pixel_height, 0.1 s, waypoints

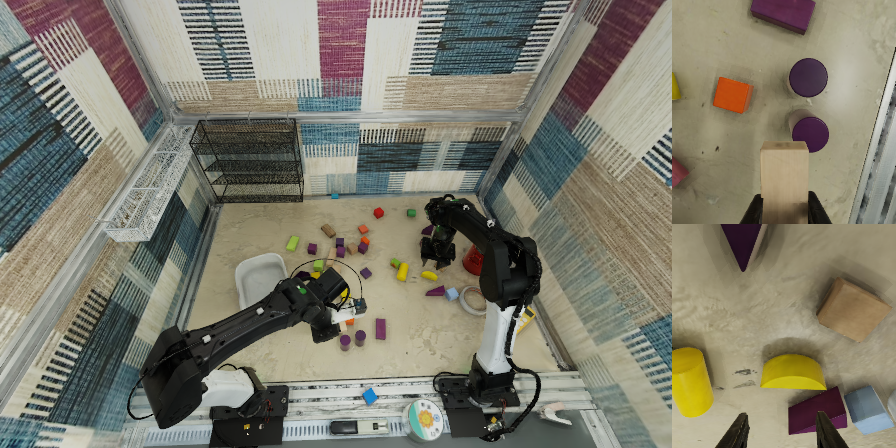R 310 820 491, -4 99 -13, 96 0 -29, 41. L -14 777 268, 30 95 5, 23 -2 -97, 24. Camera 889, -1 78 63, 100 1 0

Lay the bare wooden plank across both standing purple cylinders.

R432267067491504502501 L334327110502498498476
